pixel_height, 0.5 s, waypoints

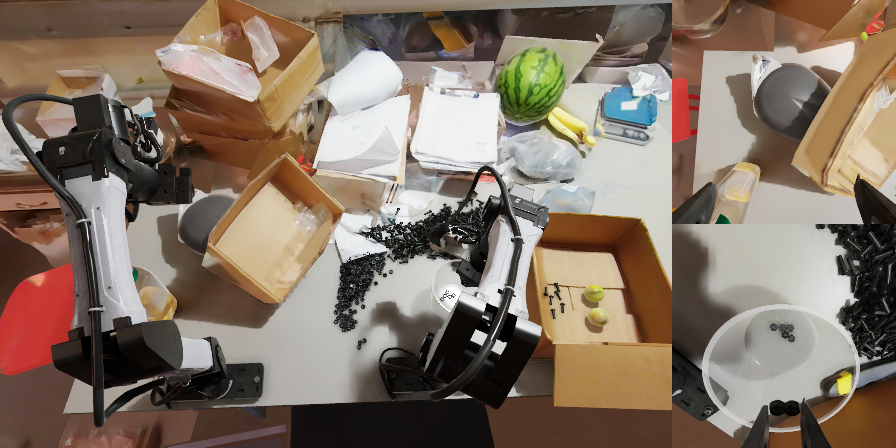R 265 736 349, -6 100 6, 61 -2 79, 20. L -328 553 439, -4 88 48, 100 1 6, 92. Camera 865, -2 83 55, 100 2 0

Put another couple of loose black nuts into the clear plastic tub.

R457296041501499507495 L165193312500500500500
